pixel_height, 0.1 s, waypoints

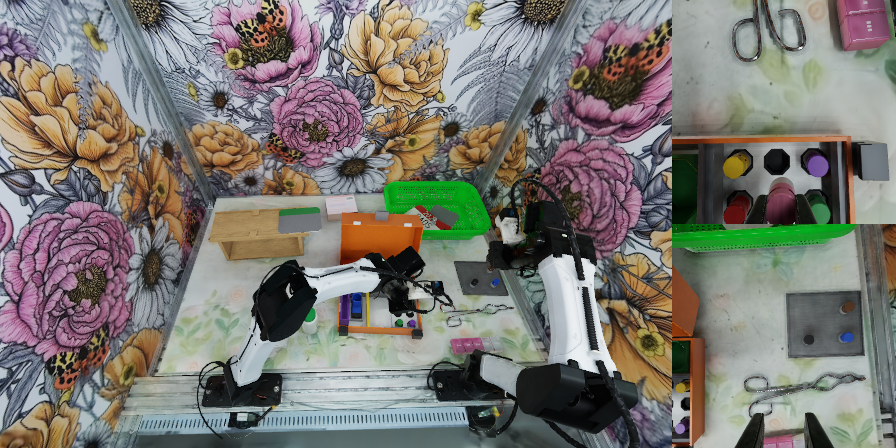R 420 628 414, 3 88 48, 100 0 -6, 25. L 218 788 356, 50 86 -2, -6 1 -100, 17. Camera 881, 0 76 65, 100 0 0

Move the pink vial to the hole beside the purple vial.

R495259249498501500499 L412305090502497498483
